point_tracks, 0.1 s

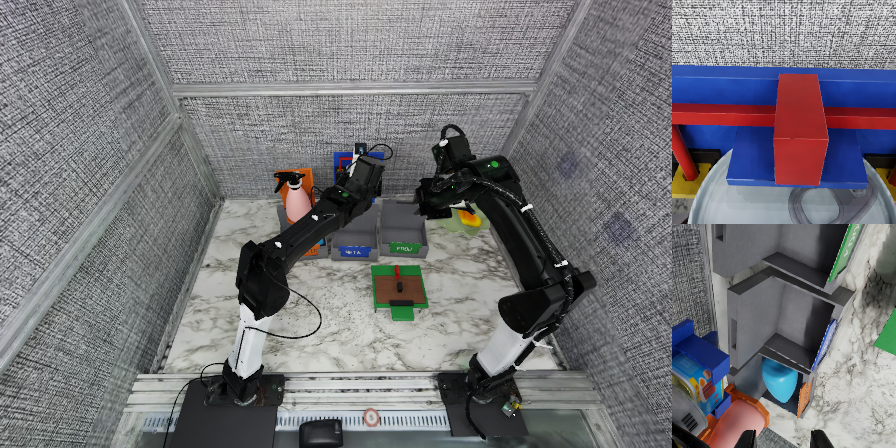R 220 -44 749, -26 21 94, 12 98 -18, 25. L 66 -141 838, 4 -46 89, 100 2 -4, 82. Camera 856, -2 -66 -75
0: (445.6, 193.7, 0.636)
1: (416.1, 199.5, 0.754)
2: (419.0, 215.6, 0.745)
10: (359.2, 191.1, 0.731)
11: (375.1, 177.3, 0.836)
12: (341.1, 176.8, 0.840)

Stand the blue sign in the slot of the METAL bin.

0: (445.5, 193.6, 0.636)
1: (416.1, 199.3, 0.754)
2: (419.0, 215.6, 0.745)
10: (358.5, 194.1, 0.737)
11: (367.4, 179.8, 0.842)
12: (347.3, 179.6, 0.844)
